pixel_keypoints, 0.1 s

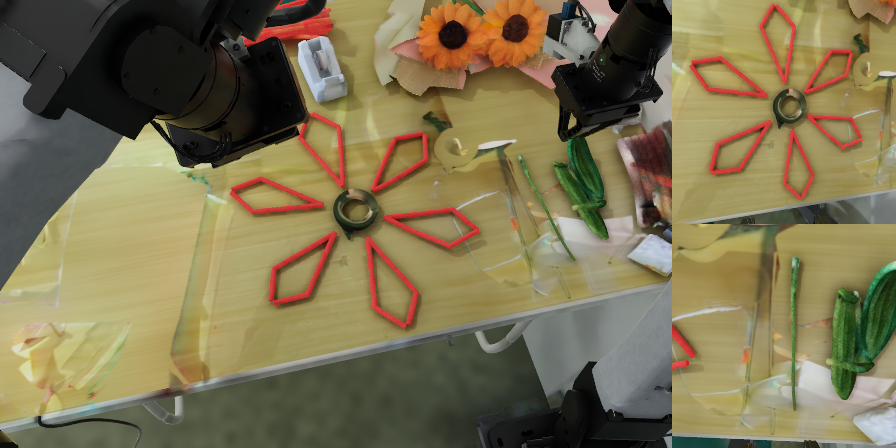R 291 -114 683, -5 46 89, 96 -22 17, 22. L -62 -88 491, 18 0 98, 93 -33 -17, 27. Camera 703, 3 -46 -89

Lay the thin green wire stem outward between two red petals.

R788249504726360505753350503 L361295460446317468393351471
